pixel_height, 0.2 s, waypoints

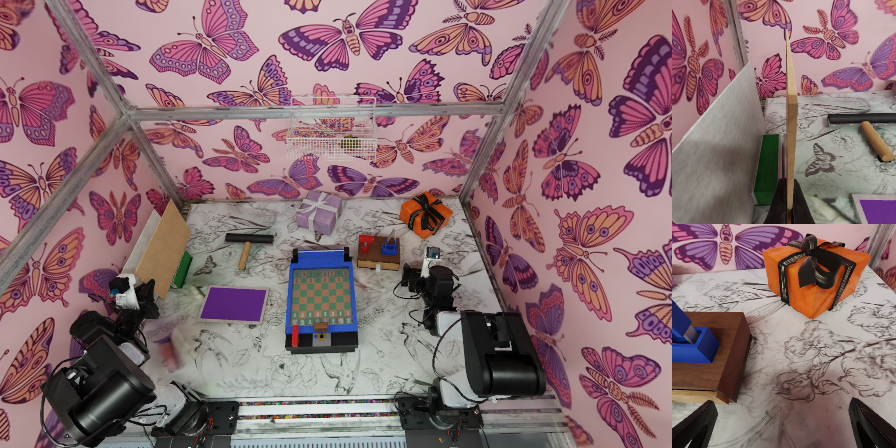R 264 811 476, 4 45 89, 100 3 -5, 92. L -518 738 384, 1 14 99, 100 5 -2, 2. Camera 888, 0 78 63, 100 1 0

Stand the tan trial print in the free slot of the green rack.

R421267077 L146282157503498502498
